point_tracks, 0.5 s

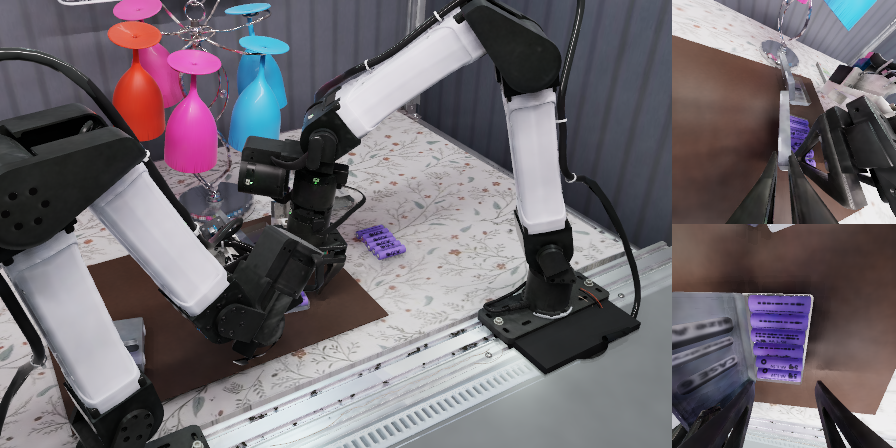R -55 91 945, -17 85 50, 91 -5 40, 60. L -111 88 906, -14 -11 98, 85 -52 6, 10. Camera 621, 0 -84 -54
0: (309.6, 215.6, 0.886)
1: (270.5, 290.2, 0.929)
2: (323.2, 285.0, 0.961)
10: (257.1, 308.0, 0.788)
11: (264.6, 282.2, 0.907)
12: (246.0, 293.4, 0.905)

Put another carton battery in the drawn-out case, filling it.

0: (328.7, 194.6, 0.883)
1: (289.4, 269.9, 0.929)
2: (341.3, 265.4, 0.959)
10: (257.0, 308.1, 0.788)
11: (263.0, 283.2, 0.907)
12: (247.4, 292.6, 0.905)
